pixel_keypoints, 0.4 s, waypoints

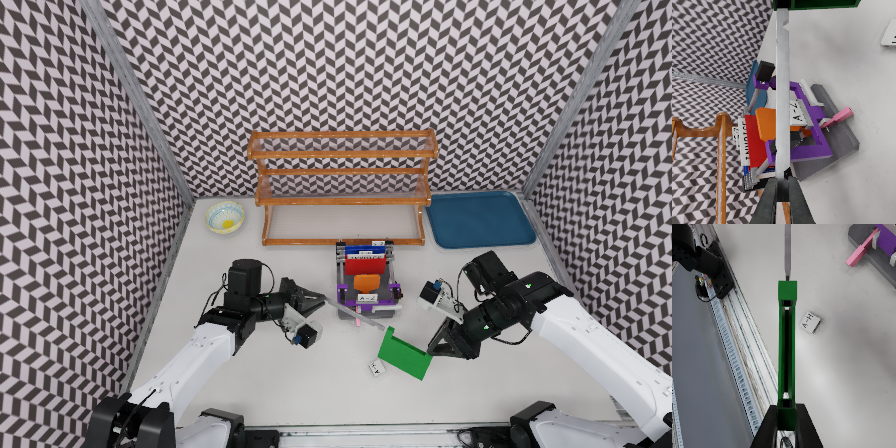R 198 251 708, -63 59 50, 44 -26 86, 14. L -37 172 787, 87 0 50, -23 89 40, 10. Camera 875, -2 -63 -77

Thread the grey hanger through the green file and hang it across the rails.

R647645500596689509599681493 L434623500484620498485609503
